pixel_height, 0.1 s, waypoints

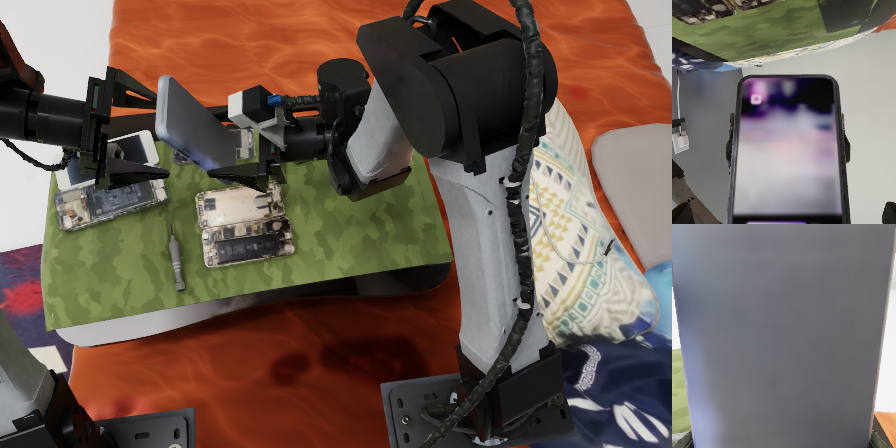R -119 532 367, -99 12 -3, -5 -17 98, 80. L -187 512 359, 92 38 11, -5 -16 98, 93. Camera 689, 6 90 43, 100 -7 0

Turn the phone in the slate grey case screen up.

R218145157501500500458 L175131192501500500500
